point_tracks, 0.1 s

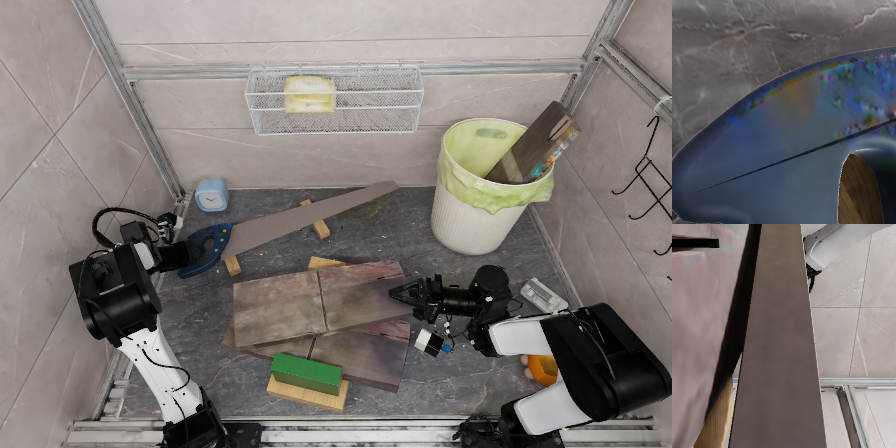R 123 151 760, -99 -7 8, -1 -64 -77, 19. L -388 79 1020, 37 -6 93, 89 -26 -37, 27. Camera 876, -2 -64 -77
0: (453.5, 301.3, 0.751)
1: (393.9, 300.8, 0.775)
2: (396.0, 291.7, 0.745)
10: (163.1, 258.7, 0.909)
11: (204.0, 250.4, 1.011)
12: (191.4, 254.3, 1.029)

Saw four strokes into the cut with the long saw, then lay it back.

0: (453.6, 304.1, 0.755)
1: (394.8, 302.6, 0.771)
2: (395.8, 297.9, 0.756)
10: (166.5, 261.9, 0.922)
11: (201.9, 255.8, 1.032)
12: (196.4, 257.5, 1.038)
